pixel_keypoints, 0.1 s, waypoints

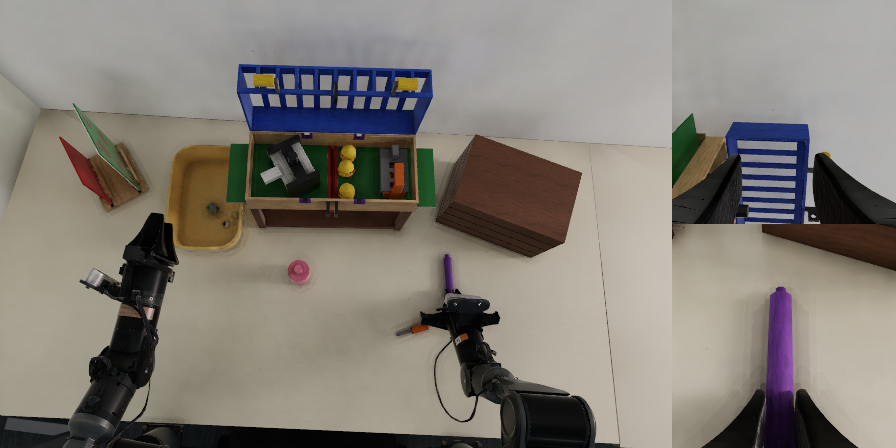R 257 159 992, -3 -55 83, 100 1 4, 15. L -281 -1 716, 11 -94 32, 4 -32 -95, 37. Camera 1002, 3 -28 -96

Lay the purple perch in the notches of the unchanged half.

R634667465614603469623603468 L307610500320490497333509503
